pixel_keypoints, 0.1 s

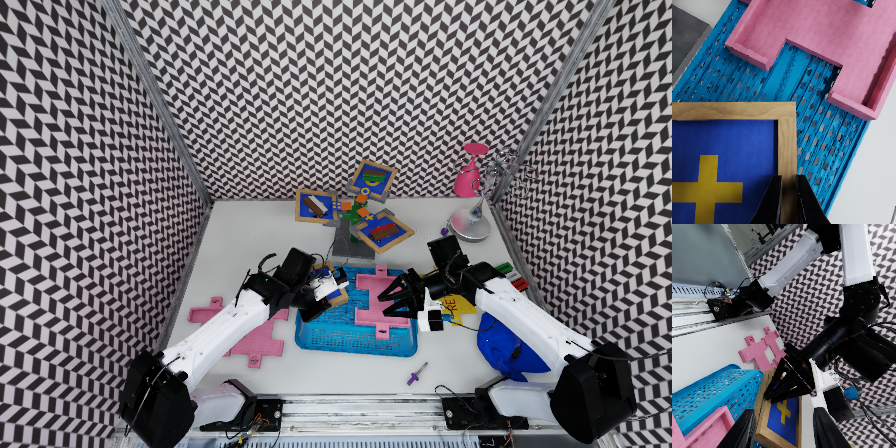R 114 184 691, -94 34 -3, -31 -87 -38, 41. L -27 209 808, 51 34 79, 40 71 -57, 12. Camera 905, -1 -63 -78

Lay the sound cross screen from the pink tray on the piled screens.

R598593500553638502546603498 L464608507492623511489613502
